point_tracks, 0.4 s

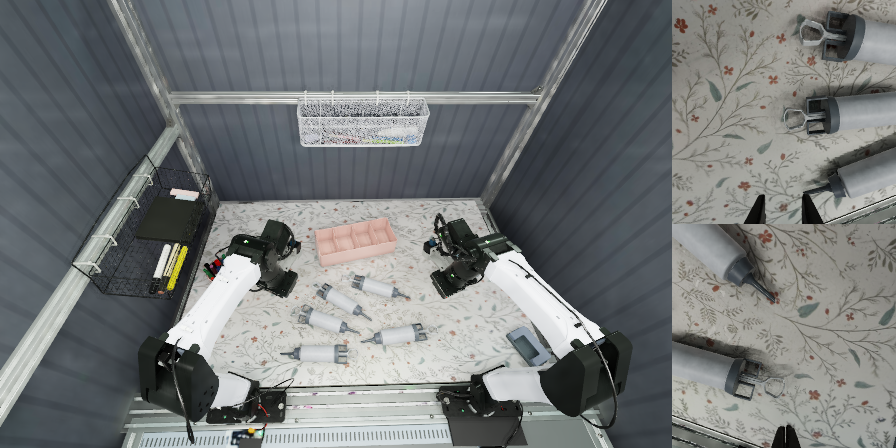R 287 178 797, -10 52 85, 90 -32 29, 2. L -145 177 797, 10 49 86, 91 31 -28, 20. Camera 900, 0 -64 -77
0: (460.6, 272.2, 0.695)
1: (437.2, 290.2, 0.794)
2: (443.6, 287.1, 0.800)
10: (270.4, 273.2, 0.693)
11: (289.7, 291.1, 0.791)
12: (277.1, 285.7, 0.802)

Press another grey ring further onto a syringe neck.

0: (461.6, 272.1, 0.693)
1: (438.5, 289.6, 0.793)
2: (444.8, 286.6, 0.799)
10: (269.5, 273.4, 0.690)
11: (288.9, 291.6, 0.788)
12: (276.0, 286.0, 0.799)
